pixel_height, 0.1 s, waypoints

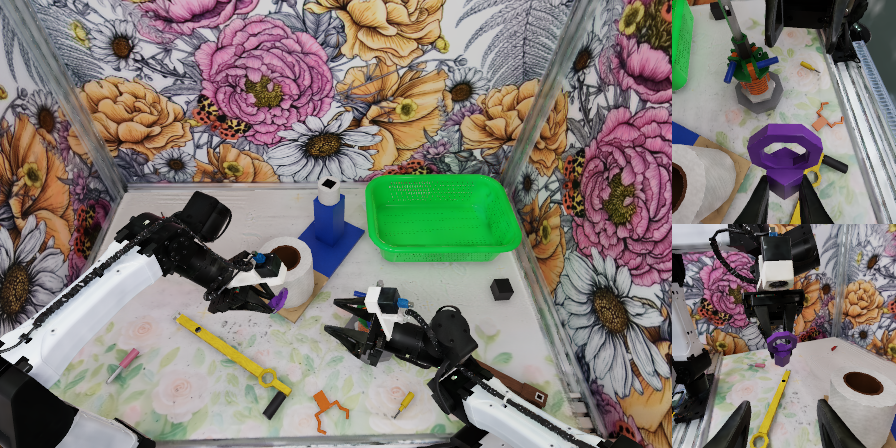R 3 633 333, -95 -9 30, 30 4 95, 48. L -119 642 364, 70 71 -9, -14 1 -99, 21. Camera 876, 0 76 65, 100 0 0

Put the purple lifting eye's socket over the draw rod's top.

R332314262508496504501 L278304251500510490479
